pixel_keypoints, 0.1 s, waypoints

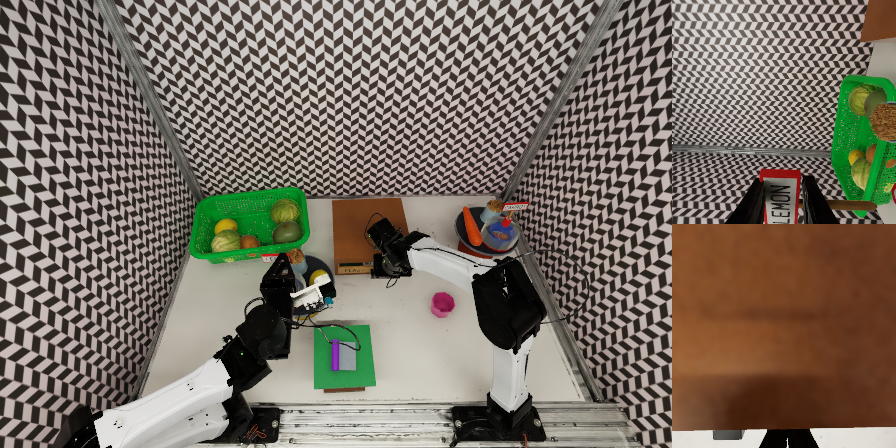R 154 140 952, 0 33 94, 100 -1 0, 0. L -116 84 704, -1 -80 61, 3 61 80, 25. Camera 892, -2 -63 -77

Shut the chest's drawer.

R557546516548560514555560514 L443635502449560488447554516
